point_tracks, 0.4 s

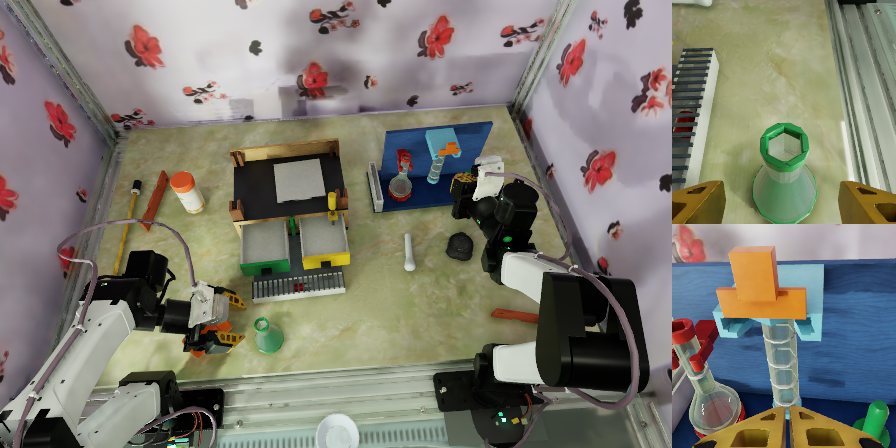R 263 -96 854, -26 -68 68, 96 -21 16, 0. L -177 182 740, 87 21 44, 7 85 -53, 50. Camera 841, -2 -52 -85
0: (490.1, 216.8, 0.772)
1: (456.0, 179.8, 0.852)
2: (464.7, 178.0, 0.855)
10: (170.6, 316.2, 0.687)
11: (238.3, 342.0, 0.722)
12: (240.5, 304.8, 0.759)

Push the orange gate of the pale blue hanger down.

0: (484.1, 175.9, 0.707)
1: (455.3, 155.2, 0.813)
2: (465.0, 154.3, 0.814)
10: (170.6, 316.2, 0.687)
11: (238.3, 342.3, 0.721)
12: (240.5, 304.8, 0.759)
